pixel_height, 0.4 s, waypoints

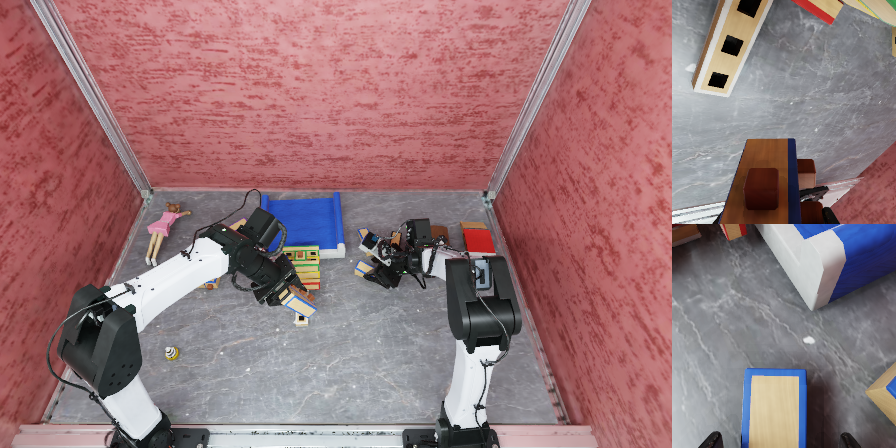R 102 860 550, -65 69 32, 43 -1 90, 56. L -89 751 409, 55 83 -3, 72 -45 53, 42. Camera 893, 0 77 64, 100 0 0

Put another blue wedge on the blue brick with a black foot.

R371271025499502498501 L296295143500500500458
